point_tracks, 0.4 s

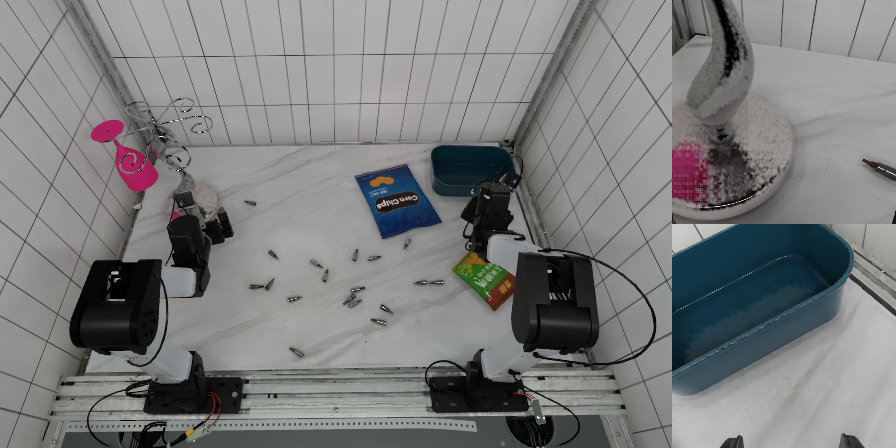R 380 -48 996, 33 -36 87, 85 51 -12, 41. L -335 -22 993, -17 -58 79, 98 -21 5, 92. Camera 909, -1 -57 -82
0: (486.6, 222.1, 0.891)
1: (475.8, 199.2, 0.999)
2: (497.4, 211.3, 0.992)
10: (197.9, 245.3, 0.897)
11: (225.1, 210.7, 0.995)
12: (181.2, 220.1, 0.990)

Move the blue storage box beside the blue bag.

0: (487.9, 191.3, 0.911)
1: (477.0, 185.9, 1.031)
2: (488.9, 205.8, 1.023)
